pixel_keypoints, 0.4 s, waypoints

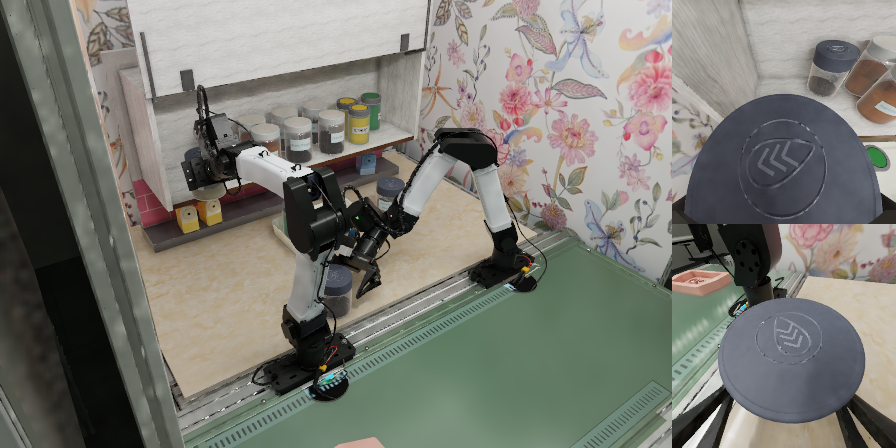R 16 154 1253, -52 76 -38, -81 -29 51, 91. L -311 -123 1235, -47 3 88, 84 -29 46, 85. Camera 866, 0 -84 -54

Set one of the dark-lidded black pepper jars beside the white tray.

R525544494517614493479585498 L385414500388417496355430504
